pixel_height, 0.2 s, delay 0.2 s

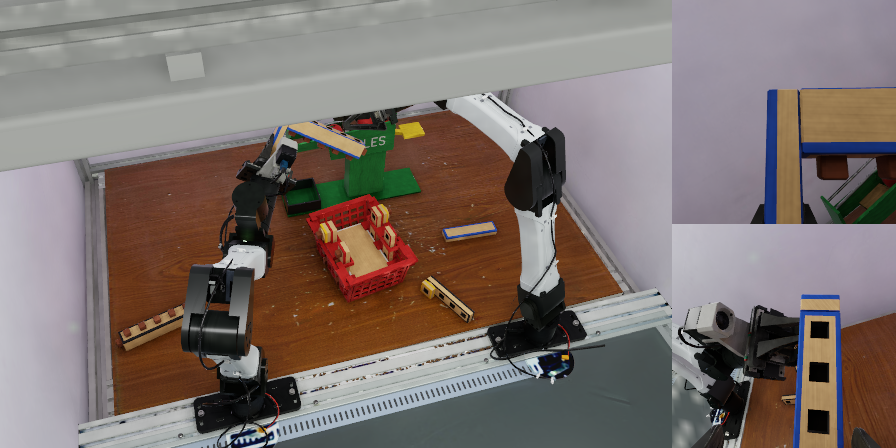R 27 792 993, -90 22 -37, -26 41 87, 71. L -108 828 965, 18 -32 93, 89 46 -1, 15. Camera 1164, 1 74 67, 100 -1 0

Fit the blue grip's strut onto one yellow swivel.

R343118365507509498501 L275142337500500500485
